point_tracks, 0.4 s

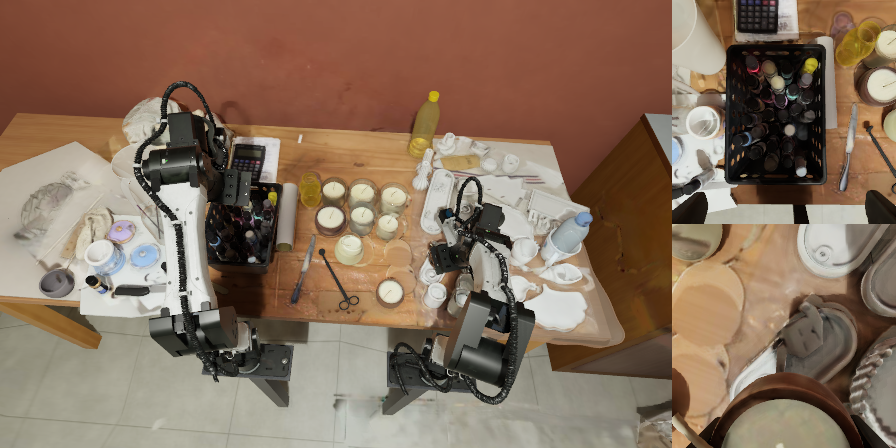R 283 87 984, -13 17 98, 96 -23 16, 72. L -237 -68 808, 2 7 100, 100 6 -2, 94. Camera 968, 1 -52 -85
0: (467.0, 253.3, 0.867)
1: (429.0, 262.0, 0.976)
2: (461.6, 253.4, 0.991)
10: (203.7, 181.9, 0.688)
11: (250.9, 193.4, 0.807)
12: (197.6, 190.4, 0.809)

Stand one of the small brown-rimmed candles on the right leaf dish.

0: (510.3, 262.2, 0.828)
1: (468.9, 264.1, 0.945)
2: (502.9, 261.4, 0.950)
